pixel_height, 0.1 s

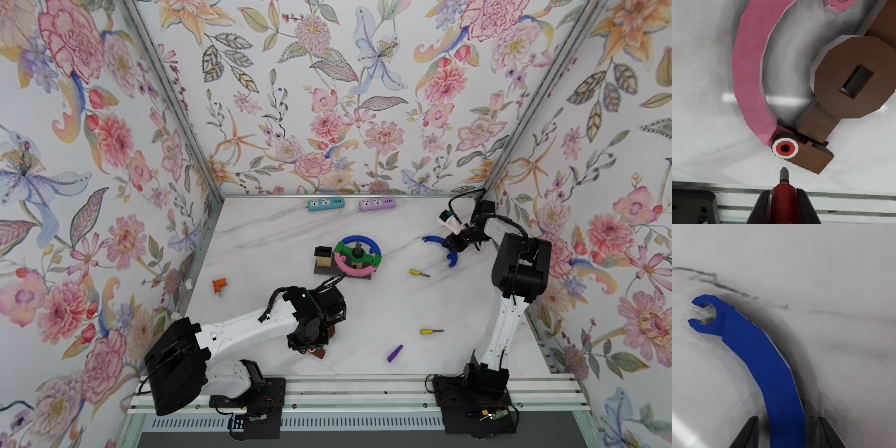R 430 874 625, -33 87 37, 75 0 66, 32. L -69 818 237, 0 100 -1, 100 0 9, 13. Camera 892, 0 77 63, 100 0 0

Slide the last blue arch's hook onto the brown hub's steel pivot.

R447242018500500500468 L311343070500500500487
